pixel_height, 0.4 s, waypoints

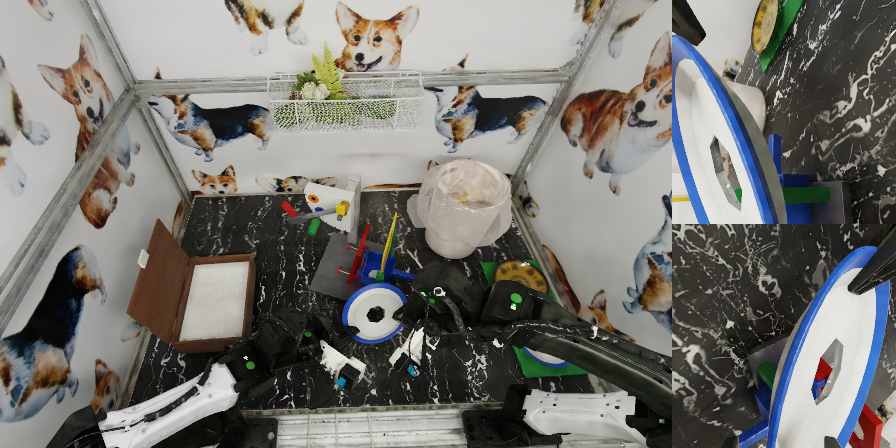R 129 668 295, -45 84 31, -75 -55 38, 35. L 25 719 292, 84 38 39, -18 87 -46, 4. Camera 894, -1 77 63, 100 1 0

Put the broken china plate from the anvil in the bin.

R404322219498502499501 L352332176500500500496
